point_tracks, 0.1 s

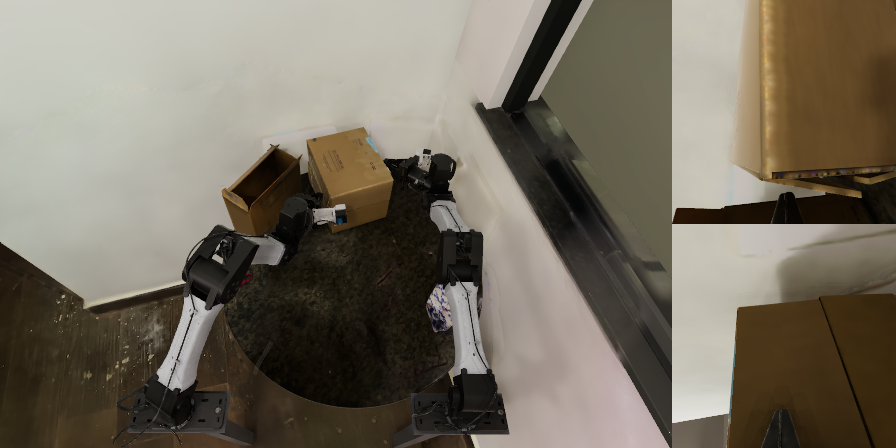R 160 -193 1250, -76 -49 43, 2 64 77, 0. L -49 -81 1158, 36 -61 70, 10 77 62, 0. Camera 1114, 2 -53 -85
0: (420.5, 179.0, 1.199)
1: (388.0, 159.3, 1.242)
2: (387.4, 164.2, 1.258)
10: (301.1, 221.3, 1.074)
11: (319.3, 198.7, 1.164)
12: (318.5, 193.0, 1.152)

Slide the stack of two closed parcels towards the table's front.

0: (420.2, 180.5, 1.203)
1: (387.6, 161.0, 1.248)
2: (387.1, 165.9, 1.263)
